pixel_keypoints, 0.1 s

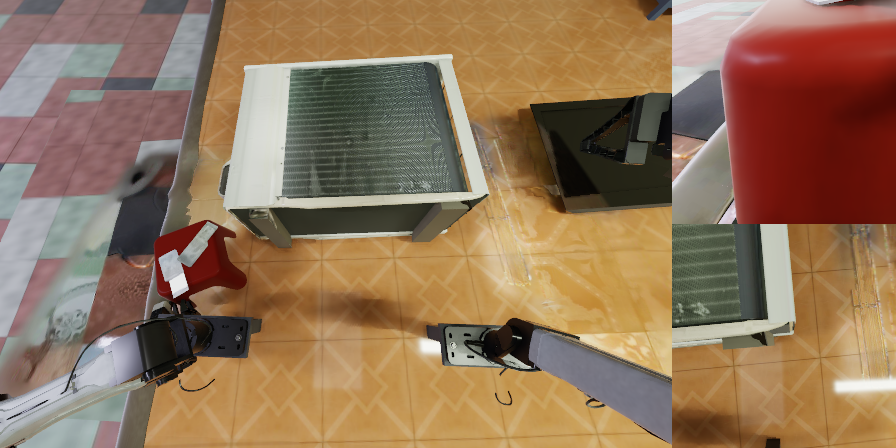R 377 -101 300, 3 -11 99, 100 5 -3, 92. L -490 235 727, -42 -76 49, 91 -37 21, 32. Camera 890, -2 -34 -94

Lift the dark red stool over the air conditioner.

R911332500 L345671484342609468336614477
